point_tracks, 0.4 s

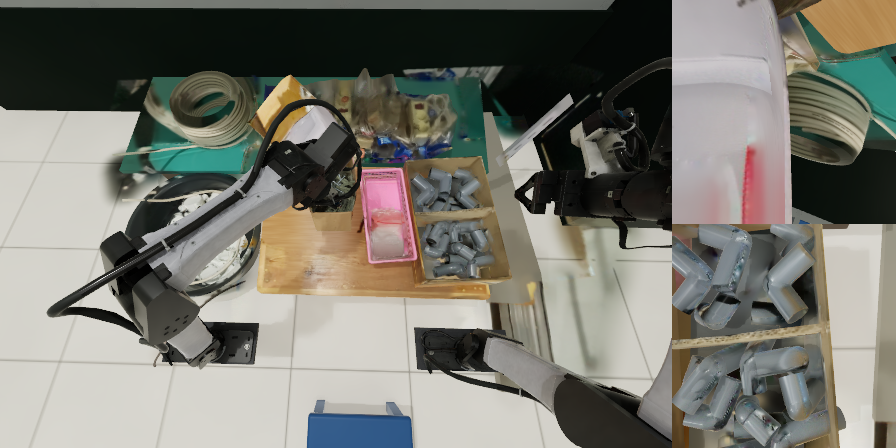R 365 -51 452, 1 -13 99, 100 3 -1, 92. L -96 -138 608, -32 -38 87, -66 75 8, 3. Camera 724, -1 -35 -94
0: (624.1, 195.7, 0.333)
1: (516.3, 193.3, 0.452)
2: (581.9, 195.4, 0.451)
10: (305.9, 175.2, 0.504)
11: (291.3, 167.8, 0.609)
12: (297.7, 160.2, 0.607)

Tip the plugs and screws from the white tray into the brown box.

0: (624.2, 195.6, 0.333)
1: (516.3, 193.2, 0.452)
2: (581.9, 195.3, 0.451)
10: (284.8, 175.0, 0.443)
11: (292.0, 179.1, 0.563)
12: (296.7, 170.0, 0.559)
